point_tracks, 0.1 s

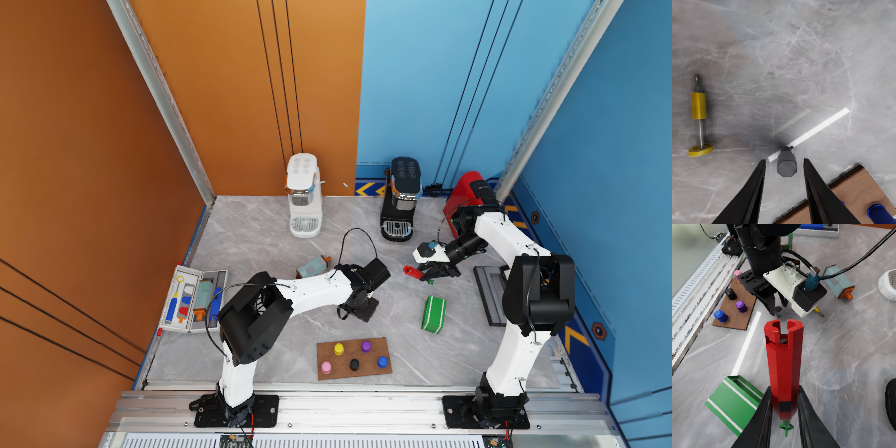R 243 142 848, -69 59 43, -25 -74 62, 24. L 71 254 888, 16 48 86, 81 43 -39, 39. Camera 877, 0 -64 -76
0: (458.0, 250.7, 0.797)
1: (425.0, 280.7, 0.834)
2: (418.3, 267.5, 0.862)
10: (355.7, 298.7, 0.785)
11: (368.5, 314.8, 0.877)
12: (351.6, 304.0, 0.900)

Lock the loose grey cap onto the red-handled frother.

0: (458.0, 250.7, 0.797)
1: (423.2, 277.2, 0.841)
2: (420.1, 271.0, 0.854)
10: (356.6, 299.2, 0.784)
11: (369.2, 314.8, 0.877)
12: (352.1, 303.7, 0.900)
